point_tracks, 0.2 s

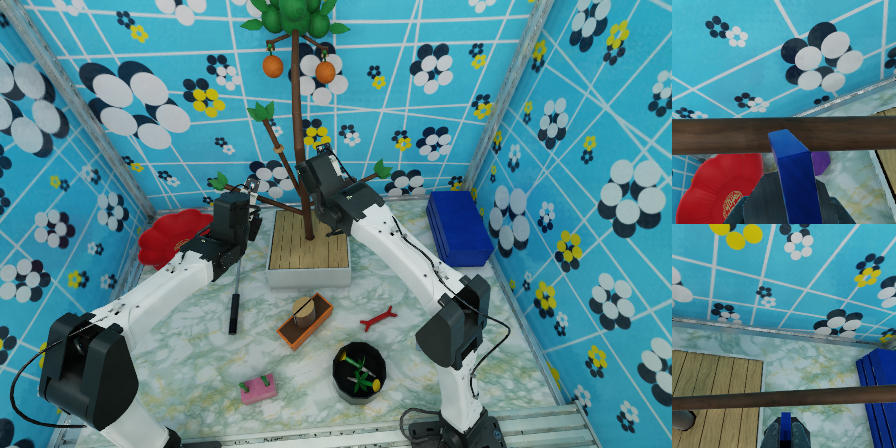R 13 -84 749, 13 -31 94, 95 -22 -20, 6. L -246 -35 804, -18 -41 89, 89 32 33, 38. Camera 839, -1 -65 -76
0: (334.7, 200.9, 0.636)
1: (336.2, 190.3, 0.752)
2: (346.5, 187.7, 0.747)
10: (236.2, 230.3, 0.696)
11: (252.0, 214.2, 0.813)
12: (229.7, 206.8, 0.794)

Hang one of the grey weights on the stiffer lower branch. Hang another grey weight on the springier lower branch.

0: (334.4, 197.8, 0.641)
1: (337.1, 187.4, 0.756)
2: (345.0, 185.4, 0.752)
10: (236.5, 227.5, 0.700)
11: (245.0, 209.4, 0.811)
12: (237.4, 206.9, 0.804)
